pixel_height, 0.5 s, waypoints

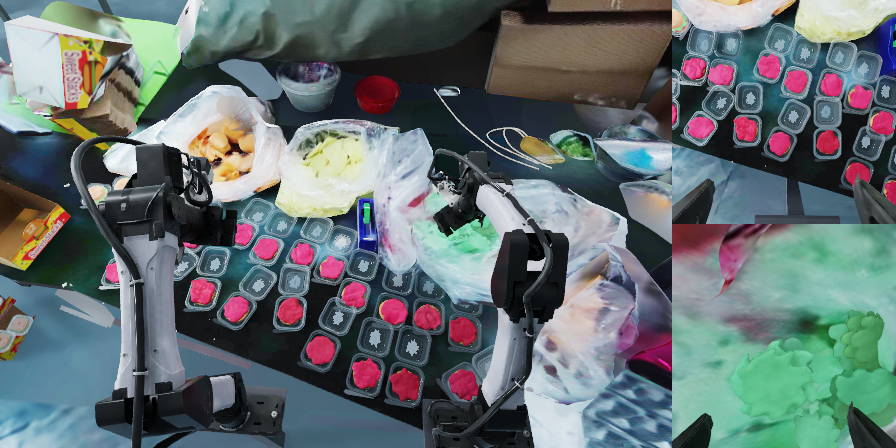R 319 861 582, 3 95 31, 84 -19 50, 85. L -238 612 394, 4 88 47, 100 0 -8, 92. Camera 975, 0 83 55, 100 0 0

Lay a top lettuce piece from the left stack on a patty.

R451227075498500501499
